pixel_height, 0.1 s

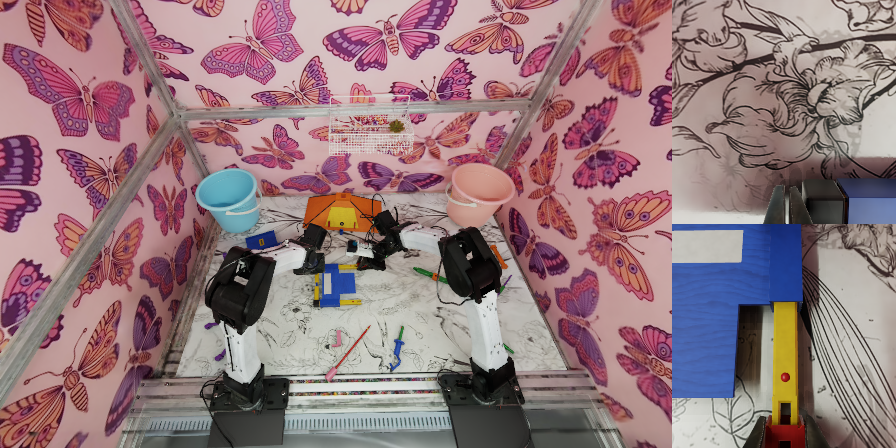R 69 854 502, -61 79 -3, -4 0 100, 20. L -102 854 498, -1 93 38, 100 0 4, 2. Camera 872, -1 78 63, 100 2 0

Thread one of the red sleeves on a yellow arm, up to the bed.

R359266017501500500495 L311267018500500500501
